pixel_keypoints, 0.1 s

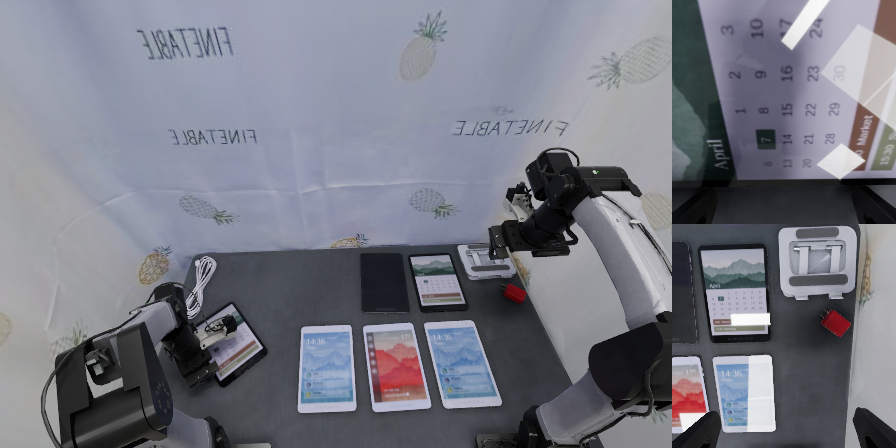R 385 62 688, 3 49 87, 100 -4 -1, 91. L -331 340 782, 2 68 73, 64 55 -53, 91. Camera 812, -3 -67 -74

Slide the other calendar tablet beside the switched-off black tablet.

R706503500650544500704541500 L361665511391721513365673508
